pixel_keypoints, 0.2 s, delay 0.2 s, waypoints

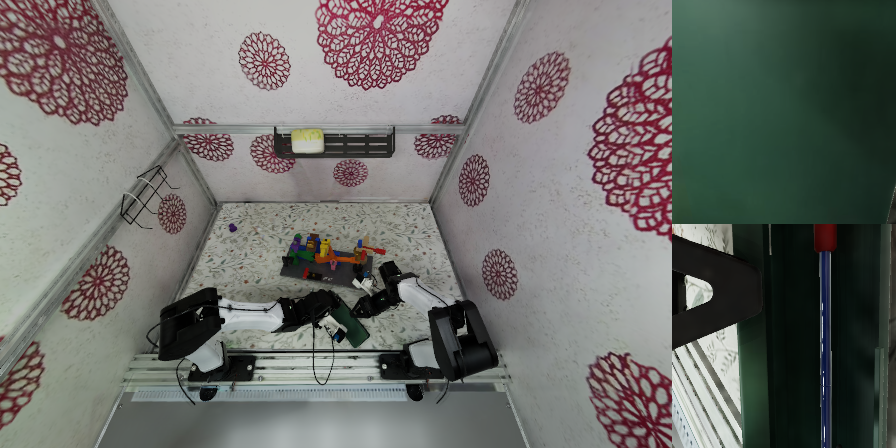R 71 311 805, -74 54 39, 56 17 81, 40. L -9 303 840, 53 15 83, -59 77 24, 69. Camera 887, 0 -64 -77

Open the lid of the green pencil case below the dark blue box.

R543612511512633515518631505 L478632501491635499504613502
